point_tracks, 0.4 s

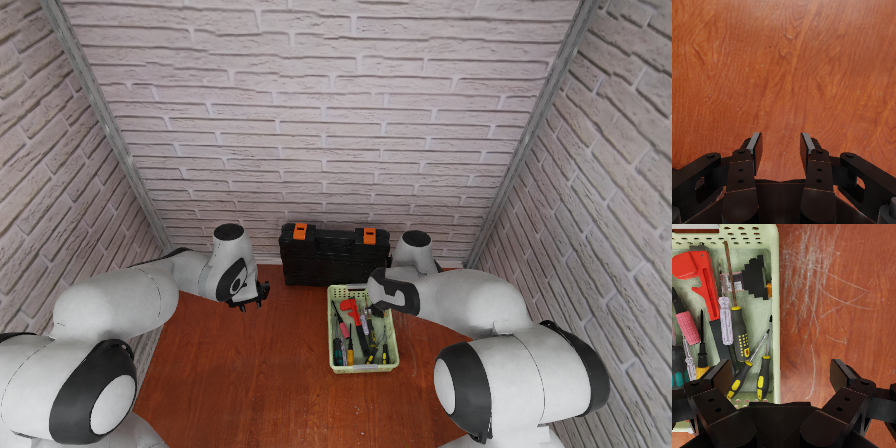R 192 259 1111, -1 69 73, 100 -2 4, 85. L -257 244 1079, -2 69 72, -95 21 -22, 34. Camera 1157, 1 -69 -73
0: (403.8, 285.8, 1.024)
1: (381.2, 308.1, 1.109)
2: (414.8, 307.0, 1.113)
10: (243.9, 282.2, 0.993)
11: (241.5, 307.5, 1.073)
12: (259.6, 302.9, 1.085)

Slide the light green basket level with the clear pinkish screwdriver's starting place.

0: (403.0, 284.9, 1.025)
1: (380.5, 307.4, 1.110)
2: (414.0, 306.2, 1.114)
